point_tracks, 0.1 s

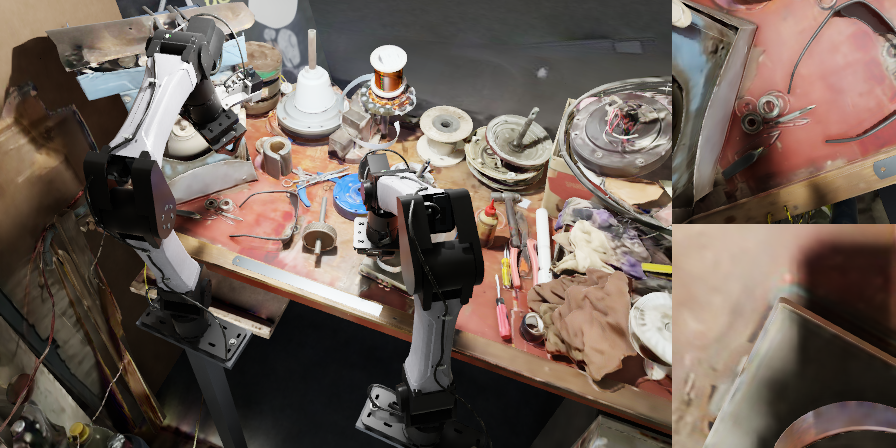R 85 62 1185, 0 50 87, 100 4 -2, 8. L -217 -162 1100, 7 39 92, 67 66 -33, 75. Camera 999, 0 -64 -77
0: (382.5, 225.1, 1.081)
1: (371.5, 254.3, 1.185)
2: (385.3, 254.9, 1.185)
10: (201.3, 99.8, 0.990)
11: (235.2, 152.9, 1.084)
12: (204.4, 121.6, 1.116)

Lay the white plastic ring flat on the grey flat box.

0: (382.1, 224.0, 1.078)
1: (368.9, 254.0, 1.182)
2: (387.5, 255.1, 1.180)
10: (202.3, 109.9, 1.018)
11: (222.5, 165.8, 1.110)
12: (204.0, 131.4, 1.142)
